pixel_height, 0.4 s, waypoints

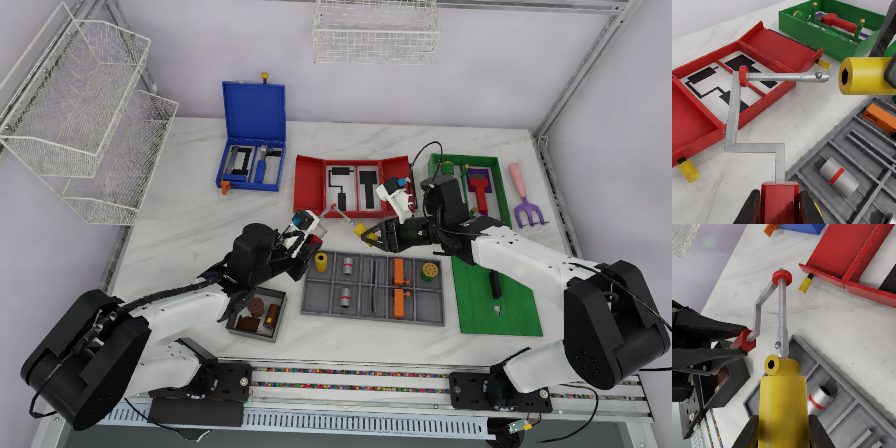R 88 716 394, -80 56 21, 57 62 54, 27. L -33 742 392, 65 44 62, 69 0 -73, 22. Camera 853, 2 86 51, 100 -2 0

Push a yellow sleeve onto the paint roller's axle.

R368236136498499501473 L314242111500500500478
